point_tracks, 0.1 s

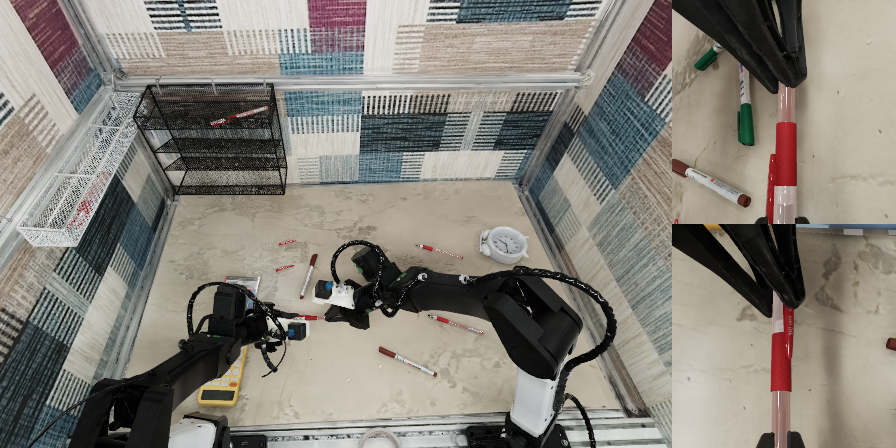R -12 216 869, -73 46 51, -3 -76 65, 8. L -101 222 866, 68 0 74, 4 100 -4, 12. Camera 880, -1 -63 -78
0: (370.6, 297.5, 0.808)
1: (331.0, 321.5, 0.860)
2: (330.8, 310.6, 0.878)
10: (249.2, 330.0, 0.777)
11: (293.1, 326.1, 0.865)
12: (292.6, 312.1, 0.866)

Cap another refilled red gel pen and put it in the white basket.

0: (369.6, 297.4, 0.802)
1: (328.6, 319.2, 0.855)
2: (328.4, 311.3, 0.867)
10: (249.2, 328.9, 0.773)
11: (295.4, 322.0, 0.856)
12: (295.2, 313.3, 0.855)
